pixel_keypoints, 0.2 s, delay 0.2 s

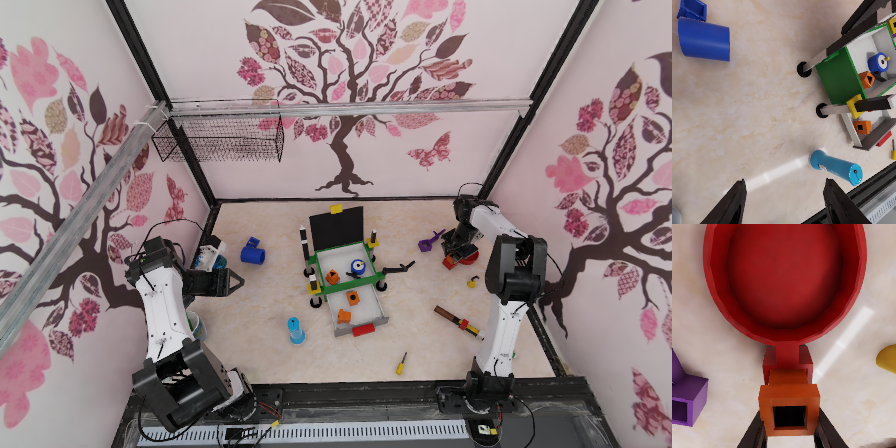R 400 115 985, 1 64 76, 52 65 -55, 33. L -280 157 763, 46 19 87, 89 -9 -45, 54. Camera 888, -1 -64 -77

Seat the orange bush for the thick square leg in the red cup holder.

R626518495612546487617553506 L356587500406587500386587500
